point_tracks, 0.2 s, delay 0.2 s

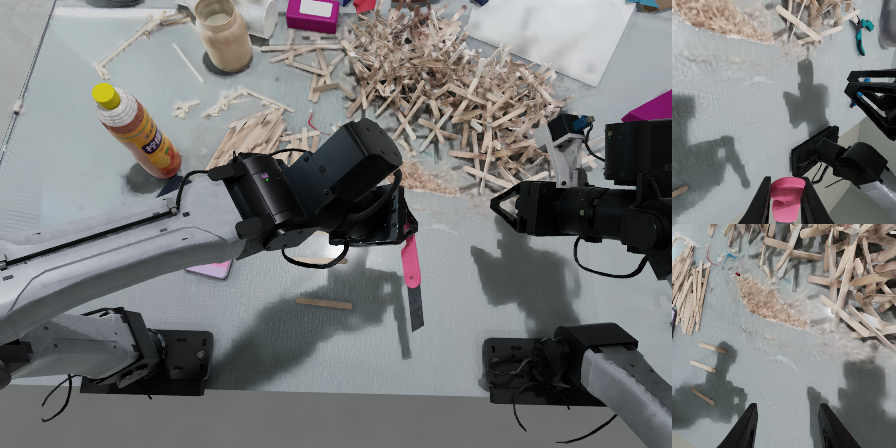R 247 -28 614, -41 -11 90, 91 0 42, 46. L 89 4 574, 66 16 73, 75 -9 -66, 24. Camera 717, 0 -29 -96
0: (590.9, 211.9, 0.505)
1: (493.2, 203.9, 0.600)
2: (527.6, 204.9, 0.627)
10: (344.1, 210.3, 0.486)
11: (417.4, 225.5, 0.560)
12: (389.5, 228.1, 0.588)

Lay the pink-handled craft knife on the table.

0: (595.3, 217.9, 0.506)
1: (499.9, 213.7, 0.607)
2: (536.4, 214.7, 0.630)
10: (373.9, 219.0, 0.520)
11: (404.3, 246.4, 0.622)
12: (390.8, 249.1, 0.628)
